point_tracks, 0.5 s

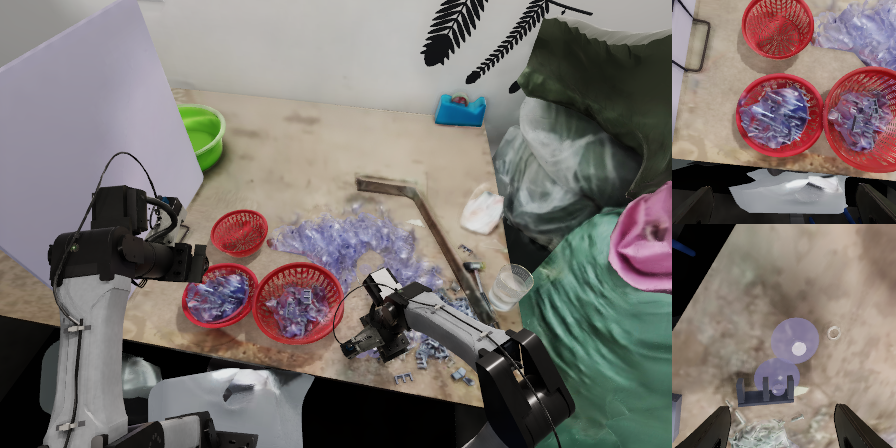R 101 294 838, -18 61 77, -45 -75 48, 68. L -302 78 663, 3 17 98, 100 5 -4, 92. Camera 879, 1 -64 -77
0: (391.7, 324.2, 0.745)
1: (386.0, 359.3, 0.817)
2: (367.9, 326.8, 0.859)
10: (146.3, 259.5, 0.545)
11: (210.1, 265.2, 0.660)
12: (154.0, 262.3, 0.665)

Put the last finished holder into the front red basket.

0: (391.2, 326.6, 0.759)
1: (387.1, 363.8, 0.824)
2: (368.7, 331.9, 0.871)
10: (146.2, 259.5, 0.544)
11: (210.2, 265.2, 0.660)
12: (154.0, 262.2, 0.665)
